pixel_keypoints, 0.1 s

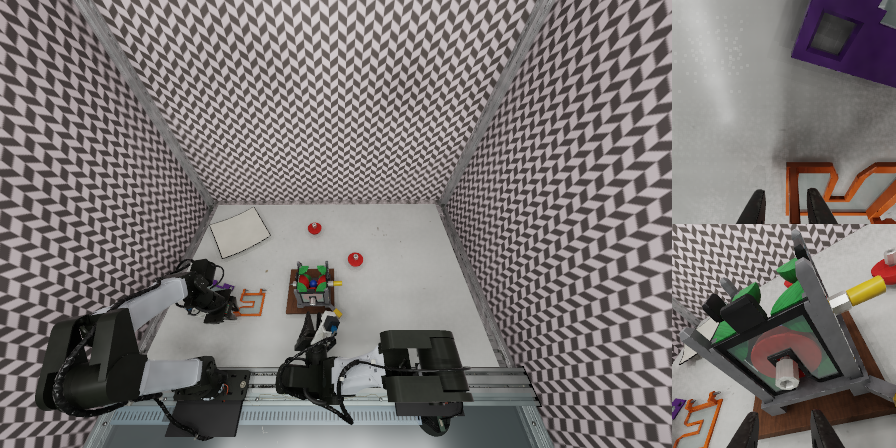R -68 280 667, -15 -61 78, 87 30 40, 30. L -346 307 750, 26 61 75, -2 -77 64, 24. Camera 799, -1 -63 -77

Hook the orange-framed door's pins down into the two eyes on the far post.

R481702500469636497486639503 L376615505403620509399645501
